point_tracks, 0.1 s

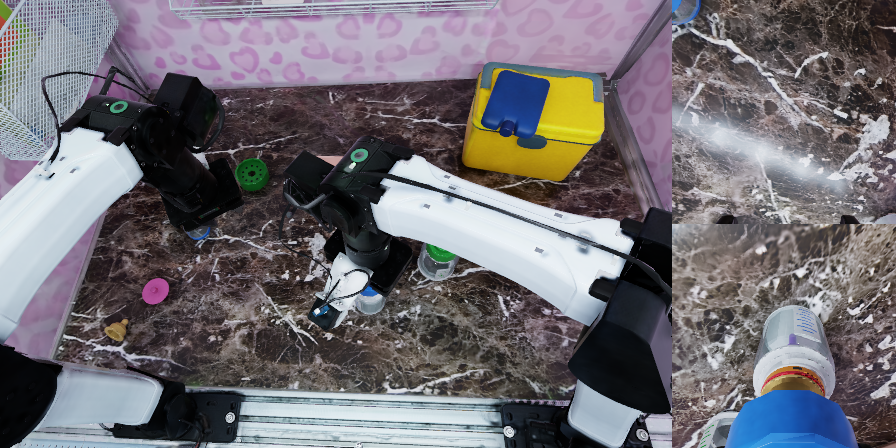R 50 75 586, 10 48 87, -80 -48 36, 52. L -177 -17 619, 13 32 94, 89 -45 4, 44. Camera 699, -8 -46 -88
0: (366.7, 237.9, 0.482)
1: (390.0, 286.6, 0.573)
2: (349.9, 261.4, 0.599)
10: (187.5, 180.8, 0.507)
11: (242.4, 204.0, 0.620)
12: (205.8, 222.4, 0.618)

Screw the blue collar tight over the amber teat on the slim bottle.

0: (368.8, 238.3, 0.488)
1: (379.0, 278.5, 0.588)
2: (361.9, 267.8, 0.598)
10: (187.7, 181.0, 0.507)
11: (242.8, 203.9, 0.620)
12: (205.5, 222.6, 0.618)
